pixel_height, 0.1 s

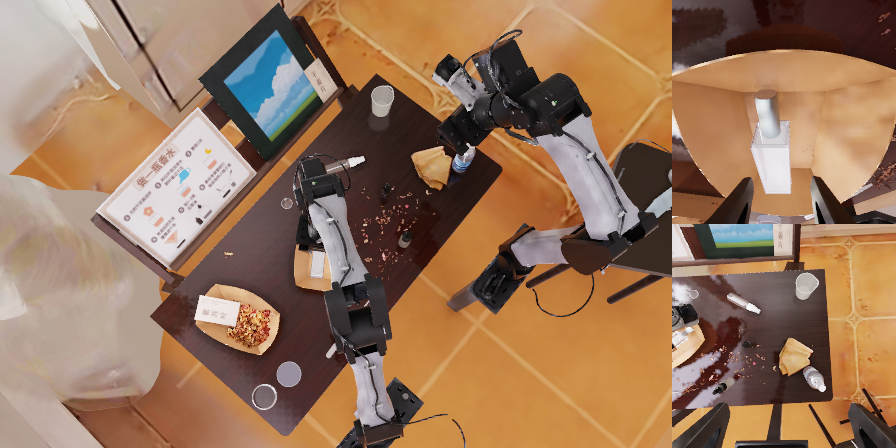R 221 927 463, -34 88 33, 69 -1 72, 92. L -32 1178 273, -4 98 -22, 99 1 -14, 45. Camera 1230, 0 96 27, 100 0 0

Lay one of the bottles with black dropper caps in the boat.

R457118303 L335243091534498497501
